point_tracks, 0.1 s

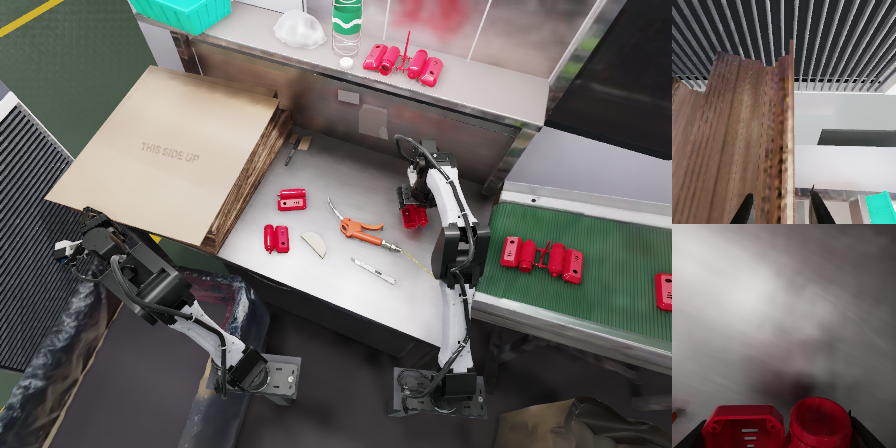R 235 -54 1081, -3 36 93, 100 -5 5, 73. L -636 -25 924, -66 -64 39, 0 -52 -86, 29. Camera 962, 2 -51 -86
0: (423.2, 188.2, 0.969)
1: (397.9, 207.0, 1.078)
2: (428.1, 205.4, 1.083)
10: (111.2, 244.8, 0.877)
11: (86.3, 209.1, 0.903)
12: (97.6, 219.3, 0.945)

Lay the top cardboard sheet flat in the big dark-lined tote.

0: (423.2, 188.2, 0.969)
1: (400.1, 206.9, 1.078)
2: (426.0, 205.6, 1.083)
10: (110.1, 242.8, 0.876)
11: (85.3, 206.6, 0.901)
12: (96.6, 217.0, 0.944)
